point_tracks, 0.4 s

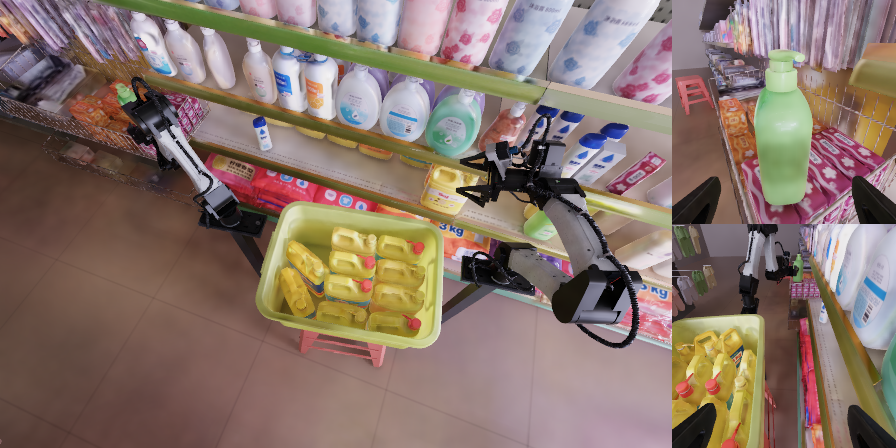R 329 -126 832, -94 -15 32, 29 -83 47, 93. L -668 -369 1120, -64 -67 38, 77 -57 29, 93. Camera 1077, 0 -46 -89
0: (514.4, 180.3, 0.793)
1: (460.5, 192.7, 0.805)
2: (465.1, 159.5, 0.859)
10: (159.6, 138.0, 1.075)
11: (159.8, 110.9, 1.136)
12: (129.4, 126.2, 1.103)

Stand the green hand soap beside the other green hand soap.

0: (514.4, 180.4, 0.793)
1: (460.5, 192.9, 0.805)
2: (465.0, 159.5, 0.858)
10: (159.0, 137.5, 1.073)
11: (158.7, 110.0, 1.133)
12: (127.9, 125.5, 1.099)
